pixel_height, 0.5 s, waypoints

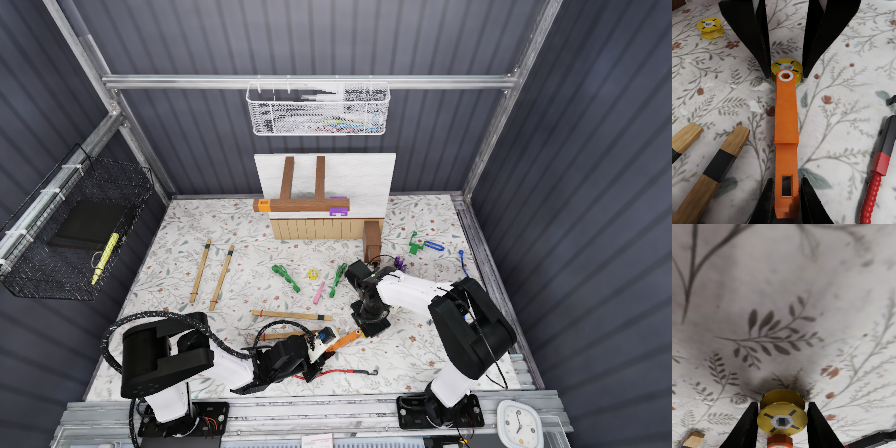R 79 872 338, -11 99 -6, 52 0 -86, 32. L -20 876 282, 70 58 41, 50 1 -87, 16. Camera 891, 0 77 64, 100 0 0

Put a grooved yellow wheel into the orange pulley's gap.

R365329022507501485468 L329350014500500500499
